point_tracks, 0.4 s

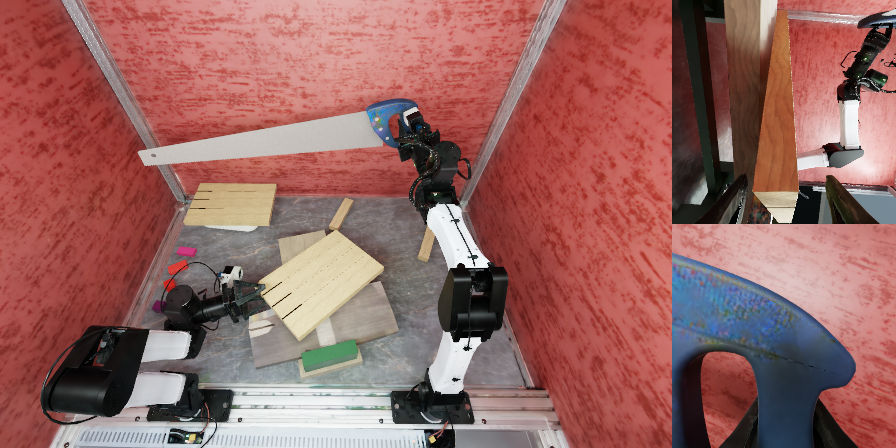R 182 -264 761, -28 -90 34, 91 -36 -20, 28. L -195 184 783, 94 -25 23, -1 -70 -72, 53. Camera 885, 0 -64 -77
0: (424.8, 159.4, 0.720)
1: (397.9, 125.0, 0.766)
2: (415.9, 116.9, 0.756)
10: (215.1, 308.1, 0.756)
11: (259.4, 286.3, 0.757)
12: (264.6, 301.0, 0.809)

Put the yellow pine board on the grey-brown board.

0: (424.7, 159.4, 0.720)
1: (403.0, 122.6, 0.763)
2: (410.6, 119.2, 0.759)
10: (218.3, 307.5, 0.759)
11: (261.1, 281.3, 0.770)
12: (266.3, 296.3, 0.822)
